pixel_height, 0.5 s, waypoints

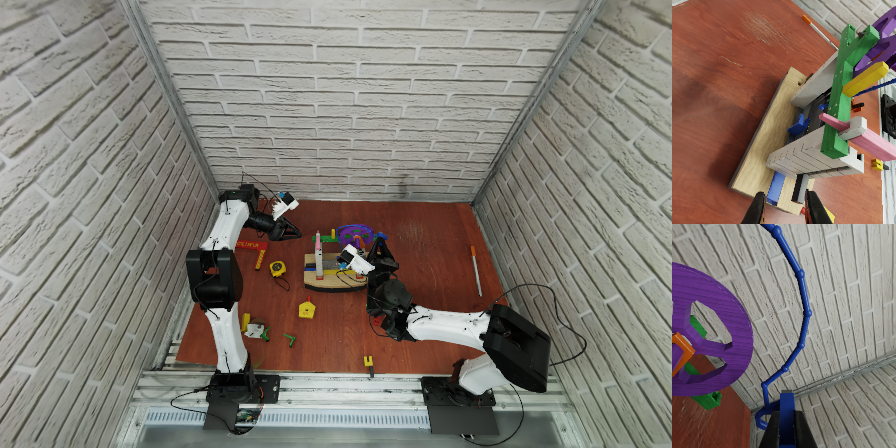R 132 624 427, 10 -11 99, 31 -94 -14, 9. L -117 710 520, 84 53 4, 33 -46 -82, 25. Camera 915, 1 79 62, 100 -2 0

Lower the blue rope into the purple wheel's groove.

R377242286501501493491 L297233204
